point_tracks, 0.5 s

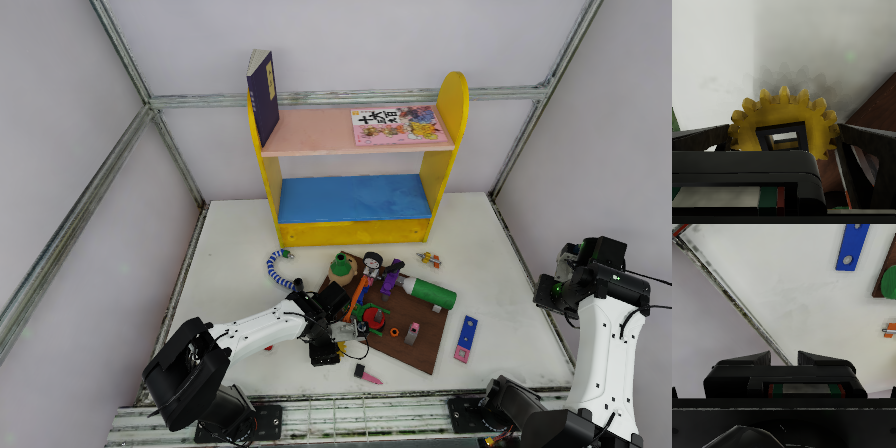R 486 175 704, 23 31 92, -89 -32 33, 26. L -14 325 814, 25 62 74, -8 -75 66, 76. Camera 877, -2 -65 -76
0: (573.5, 295.5, 0.593)
1: (559.9, 304.6, 0.696)
2: (537.2, 296.5, 0.711)
10: (317.5, 330.0, 0.725)
11: (329.6, 329.0, 0.845)
12: (332.0, 365.8, 0.782)

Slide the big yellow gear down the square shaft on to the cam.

0: (573.5, 295.7, 0.593)
1: (559.9, 304.7, 0.696)
2: (537.2, 296.6, 0.711)
10: (317.9, 328.3, 0.719)
11: (330.9, 328.8, 0.836)
12: (333.0, 361.3, 0.781)
